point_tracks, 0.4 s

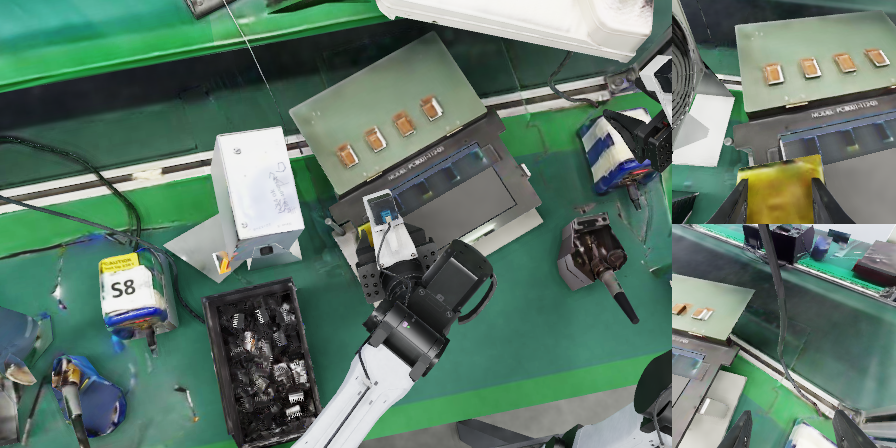R 379 -159 994, -58 -52 63, 72 -69 9, 58. L 62 11 1026, -22 -58 78, 95 -32 4, 44. Camera 1177, 0 -20 -98
0: (709.6, 143.0, 0.918)
1: (607.1, 121.6, 0.991)
2: (648.4, 81.0, 0.998)
10: (408.8, 289.9, 0.932)
11: (404.7, 224.5, 1.027)
12: (359.5, 239.6, 1.025)

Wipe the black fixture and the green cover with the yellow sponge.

0: (717.7, 146.6, 0.897)
1: (613.9, 123.4, 0.973)
2: (657.7, 83.9, 0.980)
10: (408.7, 286.0, 0.929)
11: (403.6, 220.3, 1.023)
12: (361.0, 234.7, 1.022)
